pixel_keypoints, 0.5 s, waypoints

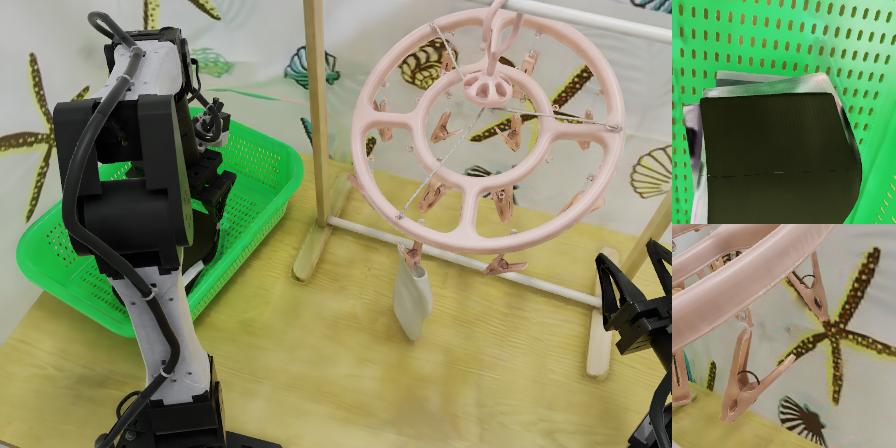R 314 37 670, -27 -80 54, 96 -21 17, 57. L -209 -29 886, -1 65 76, 92 30 -24, 92. Camera 780, 1 -63 -77

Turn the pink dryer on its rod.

R845697522747566511801537518 L337376501387488501319454501
